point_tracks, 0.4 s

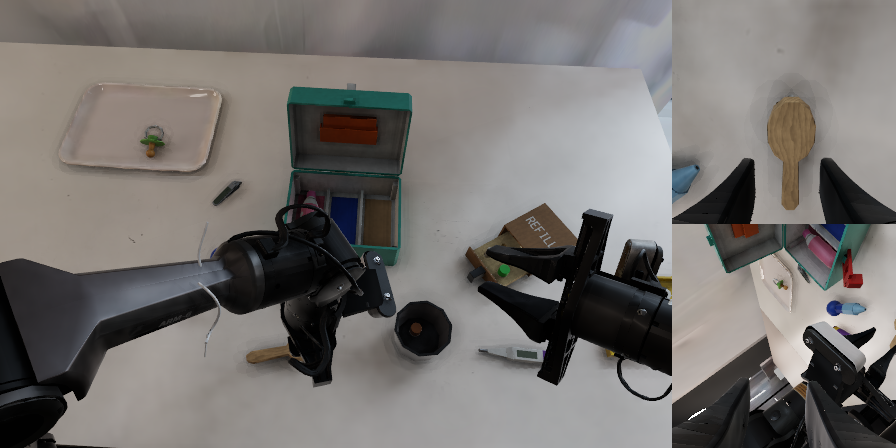R 160 47 478, -74 -29 60, -9 94 34, 32. L -39 138 630, -12 50 86, 21 86 -47, 36. Camera 693, 1 -50 -87
0: (636.1, 323.6, 0.406)
1: (505.2, 248.1, 0.469)
2: (494.2, 296.0, 0.487)
10: (313.7, 296.7, 0.527)
11: (309.7, 352.5, 0.617)
12: (302.1, 310.9, 0.643)

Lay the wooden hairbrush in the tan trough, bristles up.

0: (636.2, 323.3, 0.406)
1: (505.3, 247.7, 0.469)
2: (494.3, 296.1, 0.487)
10: (314.5, 299.3, 0.526)
11: (310.0, 356.1, 0.615)
12: (302.7, 314.8, 0.642)
